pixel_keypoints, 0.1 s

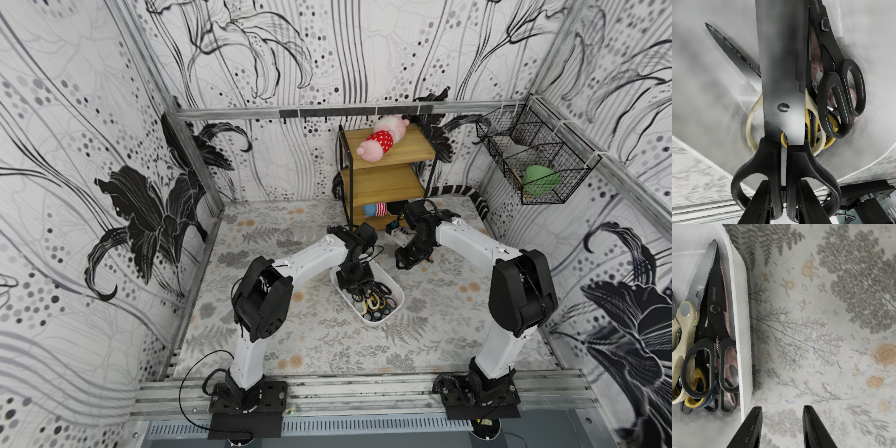R 216 128 881, -19 55 81, 81 -38 45, 30. L 77 205 832, 30 71 64, 93 -35 -4, 16. Camera 874, -3 -65 -76

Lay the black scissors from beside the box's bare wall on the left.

R583532500562563503571555498 L514562489528594493522598492
